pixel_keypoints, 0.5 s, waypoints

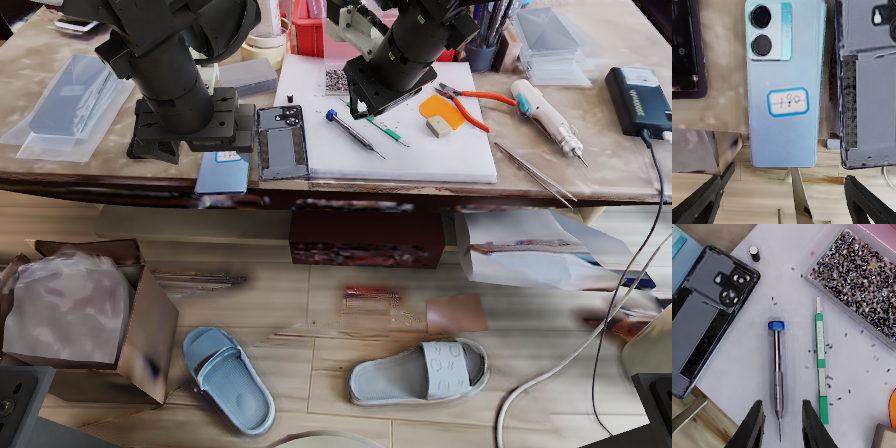R 40 -157 544, -30 22 93, 77 -51 38, 28. L -158 -87 510, -1 36 93, 100 -2 2, 89. Camera 417, 0 -60 -80

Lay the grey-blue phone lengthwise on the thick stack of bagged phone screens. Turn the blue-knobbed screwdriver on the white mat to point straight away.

R563240500509330500533311498 L341304502417396502334399502
